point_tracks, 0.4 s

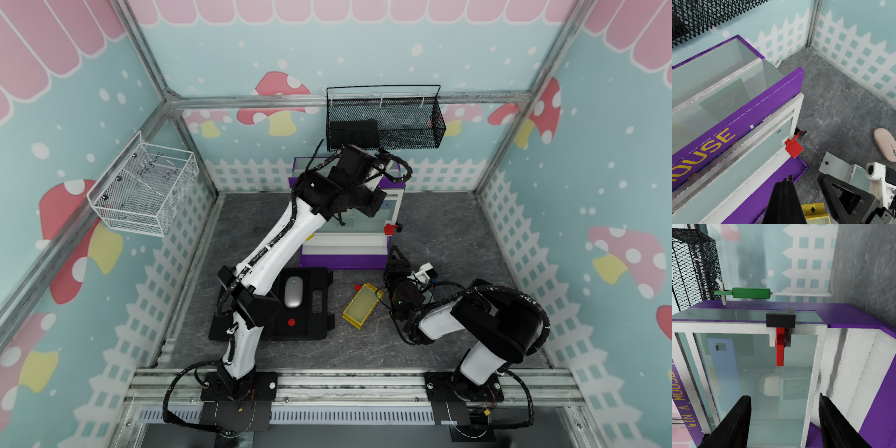R 177 94 855, 1 -78 63, 3 63 78, 46. L 104 -72 729, 54 -6 84, 73 53 -43, 0. Camera 881, -1 -62 -78
0: (399.0, 290.8, 0.779)
1: (395.2, 248.5, 0.829)
2: (392.3, 260.2, 0.880)
10: (353.6, 195.3, 0.628)
11: (378.8, 198.4, 0.725)
12: (372.8, 194.7, 0.733)

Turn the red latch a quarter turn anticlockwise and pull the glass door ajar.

0: (396.3, 285.7, 0.789)
1: (393.2, 244.2, 0.839)
2: (390.3, 255.8, 0.889)
10: (354.1, 195.6, 0.628)
11: (379.3, 199.4, 0.725)
12: (373.2, 195.5, 0.734)
